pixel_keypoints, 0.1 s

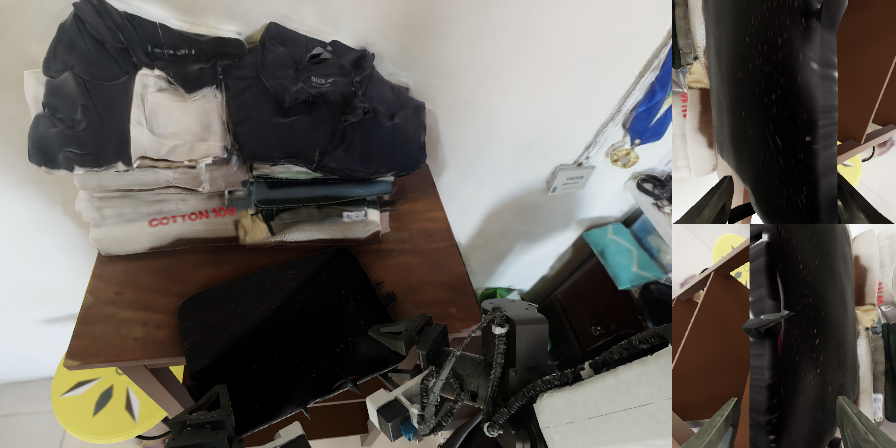R 65 182 557, -78 -4 62, -19 -94 -30, 69. L -136 239 492, -1 -31 95, 17 94 31, 68. Camera 554, 7 -62 -78

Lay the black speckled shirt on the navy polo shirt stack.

R629722504551723504542648506 L362895500401825498384746502
